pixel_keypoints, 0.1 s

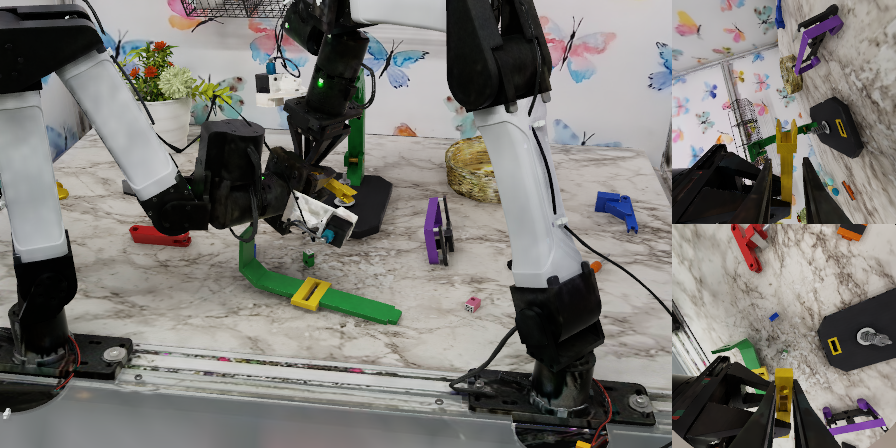R -41 -88 1116, -29 82 50, 58 -26 77, 16. L -15 -58 1100, 67 -20 72, -30 81 50, 27. Camera 617, 0 -88 -48

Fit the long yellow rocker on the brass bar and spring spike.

R496291500466408505475405495 L426458500487446494491428506
